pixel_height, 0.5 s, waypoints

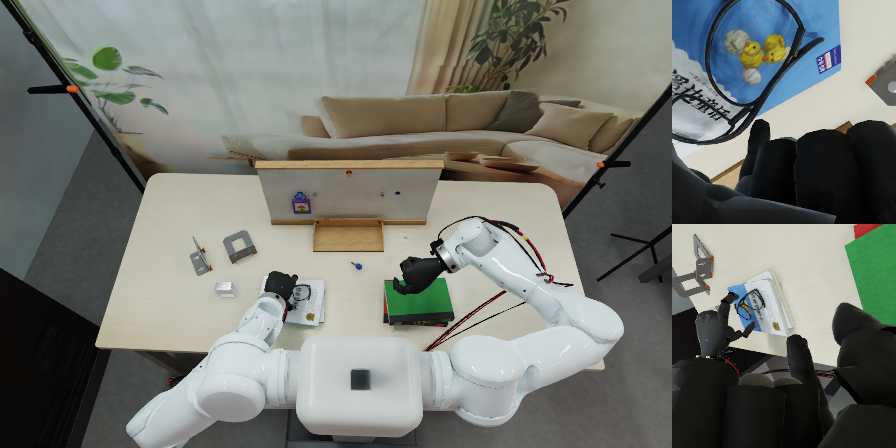R 171 1088 481, -21 96 17, 92 14 36, 31, tips -8 -133 192, -6 -170 191, -20 -127 109, -5 -129 101, 11 -124 92. L -187 1223 490, 16 98 10, -18 -7 98, 67, tips -46 93 193, -41 171 192, -34 122 110, -15 126 104, -3 128 97. Camera 1277, -2 85 52, 100 2 0

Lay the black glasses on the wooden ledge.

R402278189500500500504t500500500i500500500 L285295043500499500482t506506500i504496499
